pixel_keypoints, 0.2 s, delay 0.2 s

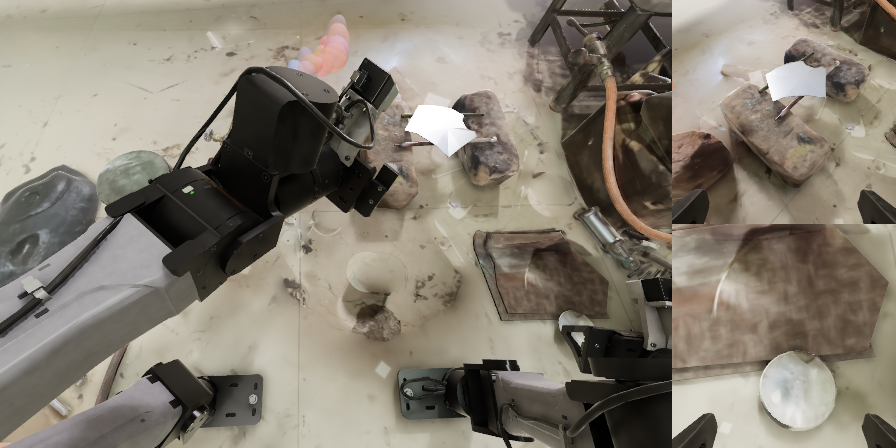R 417 176 468, 3 -9 100, 100 10 -2, 91. L 36 -99 397, 55 -40 73, 74 64 -20, 91. Camera 555, 2 -42 -91

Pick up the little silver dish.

R847737501724661502799673501 L464436474558443469493368493
